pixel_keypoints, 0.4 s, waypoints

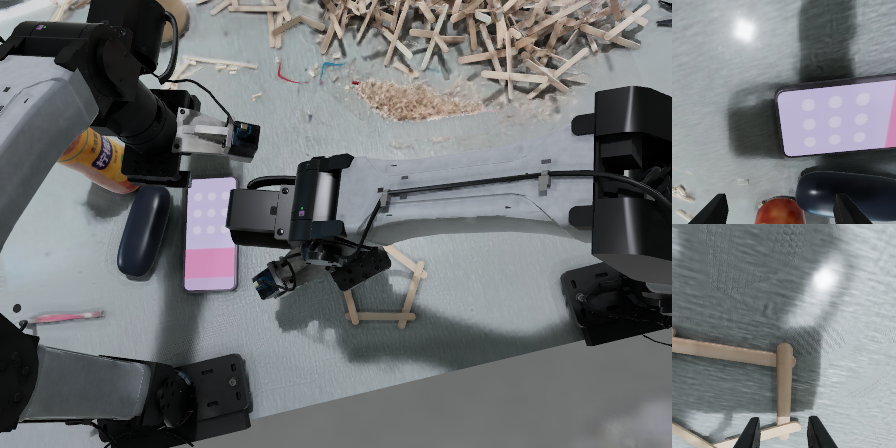R 21 34 675, 12 20 97, -46 -86 23, 29. L -190 -83 666, 11 21 97, -9 98 -20, 62. Camera 707, -11 -20 -97

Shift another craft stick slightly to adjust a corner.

R511517535528562530512518528 L308346500347446501356360499
